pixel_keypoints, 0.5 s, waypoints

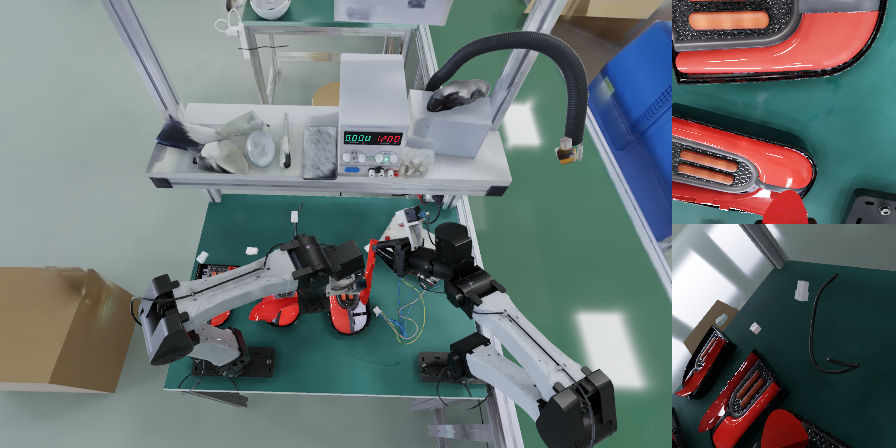R 101 54 844, -80 -22 55, 59 -23 77, 19. L -54 170 833, -5 41 91, 14 91 -40, 18. Camera 971, 1 -50 -86

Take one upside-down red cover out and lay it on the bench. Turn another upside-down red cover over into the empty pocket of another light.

R597551466542525436547516434 L500625483495648489496628485
